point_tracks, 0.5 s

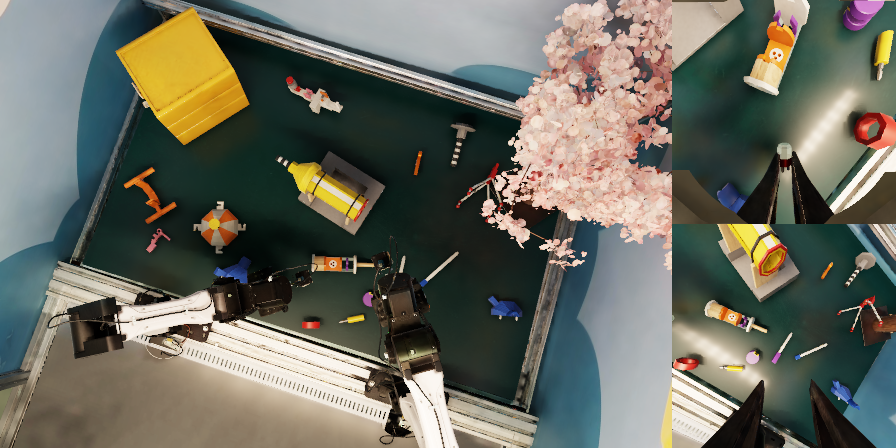R 131 132 1174, 3 -34 94, 92 -37 -16, 46. L -127 151 1338, 39 -5 92, 34 94 -9, 14. Camera 1404, 0 -13 -99
0: (401.9, 313.9, 1.061)
1: (383.0, 291.6, 1.179)
2: (412.0, 280.8, 1.168)
10: (257.8, 294.7, 1.228)
11: (285.9, 292.9, 1.337)
12: (281.3, 279.5, 1.340)

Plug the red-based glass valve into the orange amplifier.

0: (393.8, 309.3, 1.036)
1: (369.6, 283.1, 1.148)
2: (389.9, 263.9, 1.132)
10: (266.9, 282.6, 1.205)
11: (292.1, 289.7, 1.313)
12: (293.0, 281.3, 1.315)
